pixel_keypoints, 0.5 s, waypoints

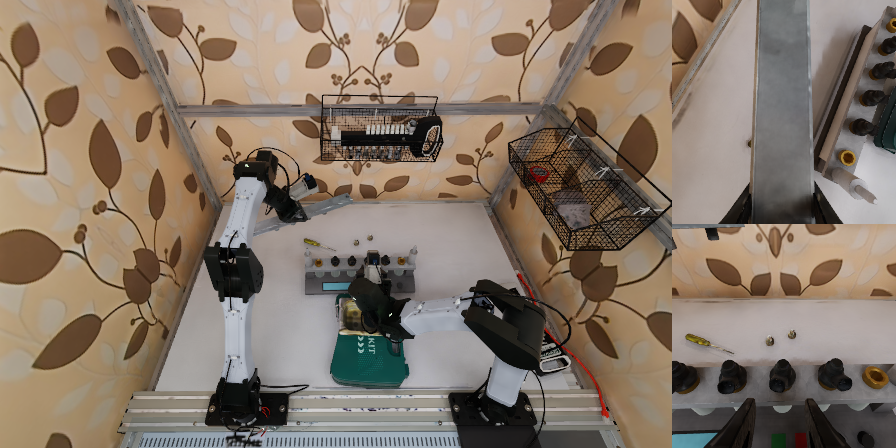R 101 134 878, 2 -52 85, 100 0 -3, 38. L -106 -29 908, 53 38 75, 42 66 -63, 38. Camera 879, -1 -67 -75

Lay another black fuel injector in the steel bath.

R534594560522554554543555552 L440460500467489513465484487
